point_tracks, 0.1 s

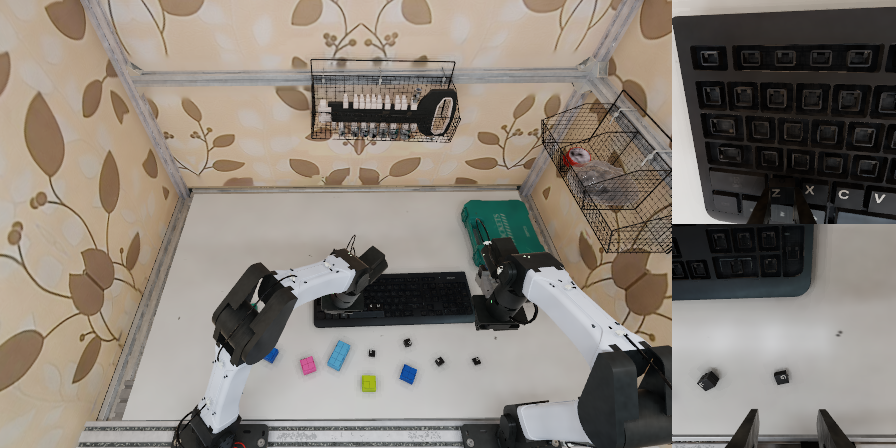R 346 234 836, 1 63 77, 100 0 -1, 36. L 2 214 950, -16 45 88, 99 6 15, 14. Camera 905, -1 -63 -78
0: (504.9, 301.4, 0.743)
1: (474.4, 325.9, 0.836)
2: (498.8, 325.9, 0.835)
10: (345.1, 292.7, 0.845)
11: (343.4, 306.0, 0.953)
12: (330.4, 305.7, 0.948)

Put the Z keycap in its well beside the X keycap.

0: (505.0, 301.4, 0.743)
1: (474.3, 325.8, 0.836)
2: (498.9, 325.8, 0.835)
10: (346.5, 294.0, 0.844)
11: (343.4, 307.1, 0.951)
12: (332.9, 306.9, 0.947)
